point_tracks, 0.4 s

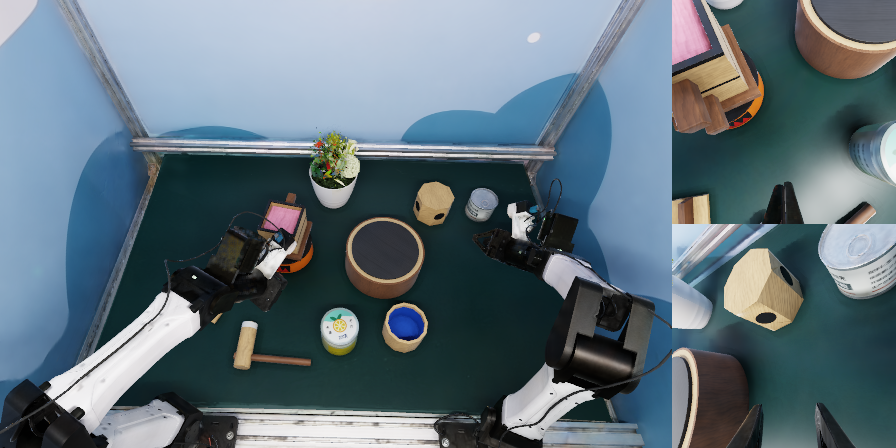R 359 40 949, -45 -22 87, 81 31 50, 36. L -123 118 818, 36 7 93, 78 53 -34, 0. Camera 901, 1 -56 -83
0: (525.7, 254.5, 0.845)
1: (475.6, 237.2, 0.935)
2: (489.8, 243.8, 0.963)
10: (244.3, 284.1, 0.706)
11: (281.0, 282.6, 0.814)
12: (274.1, 277.2, 0.821)

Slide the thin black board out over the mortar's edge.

0: (528.0, 267.6, 0.825)
1: (474.4, 245.2, 0.900)
2: (484.6, 253.1, 0.935)
10: (272.7, 267.5, 0.691)
11: (303.0, 270.4, 0.801)
12: (295.6, 265.1, 0.807)
